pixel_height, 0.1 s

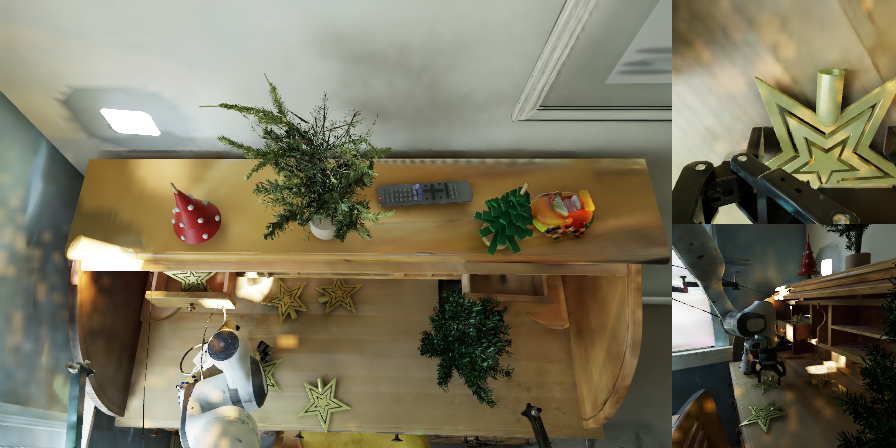R -281 1413 217, 1 100 -1, 60 1 80, 83. Camera 1413, -4 91 42, 100 4 0

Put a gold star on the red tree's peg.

R256372000501499501500
